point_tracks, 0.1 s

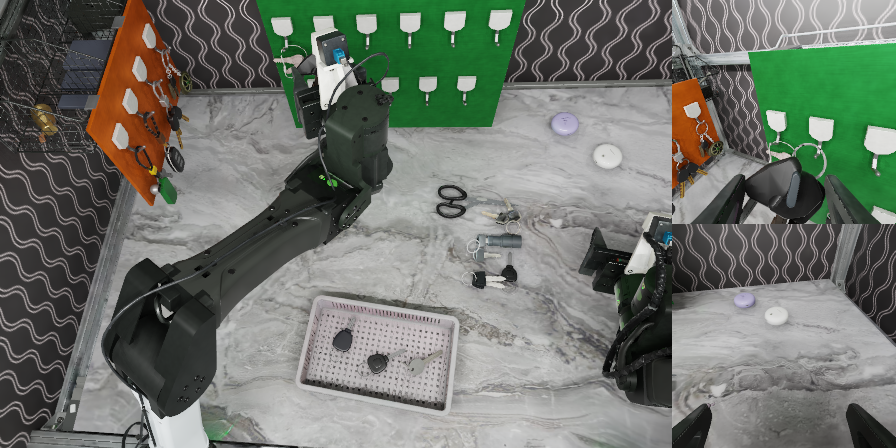R 452 26 810, 26 -68 69, 97 19 -18, 90. L -26 -214 726, -36 -80 48, 93 -34 14, 54. Camera 868, -11 -45 -89
0: (639.7, 301.7, 0.727)
1: (591.5, 234.0, 0.820)
2: (667.6, 248.0, 0.800)
10: (349.6, 130.7, 0.668)
11: (341.9, 60.9, 0.731)
12: (291.8, 77.0, 0.721)

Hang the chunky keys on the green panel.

0: (639.8, 301.6, 0.727)
1: (591.5, 233.9, 0.819)
2: (667.7, 247.9, 0.800)
10: (349.9, 117.4, 0.703)
11: (335.7, 51.2, 0.762)
12: (291.6, 69.6, 0.754)
